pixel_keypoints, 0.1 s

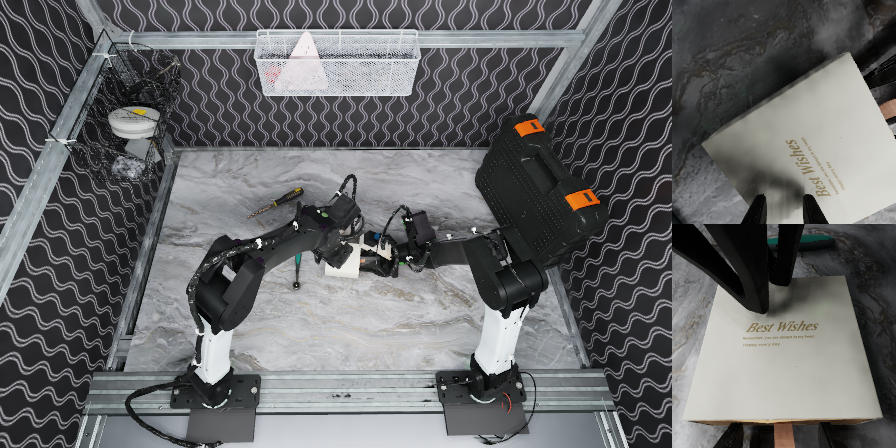R 78 103 1016, -84 22 50, 11 -82 55, 42. L -5 86 988, 13 34 93, 79 53 -30, 23. Camera 947, 0 -51 -86

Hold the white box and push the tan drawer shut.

R569543498527571497530537500 L493520482508548483492532486
